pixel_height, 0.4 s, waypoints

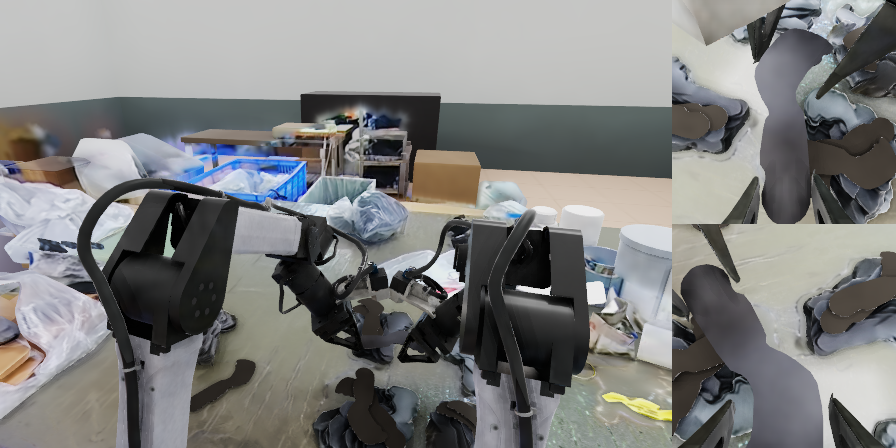R 134 466 579, -57 77 29, 50 4 87, 64. L 33 446 575, 57 82 5, 9 -1 -100, 35. Camera 560, 0 37 93, 100 0 0

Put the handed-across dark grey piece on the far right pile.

R411340105502502498466 L355337114500500500488
